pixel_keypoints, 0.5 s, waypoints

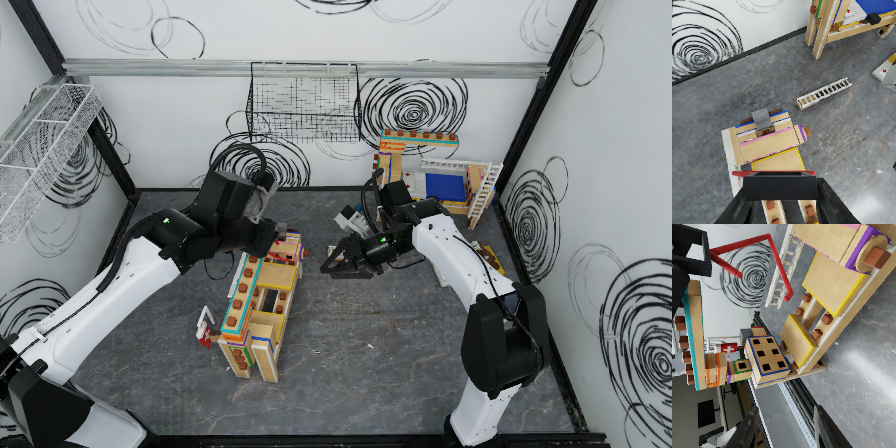R -8 93 785, -86 43 29, 45 34 83, 36. L -141 9 775, 31 -4 95, 89 36 -28, 42. Camera 897, 1 -64 -77

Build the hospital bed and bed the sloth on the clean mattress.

R549532500488564497503575503 L392533475431528487422523472
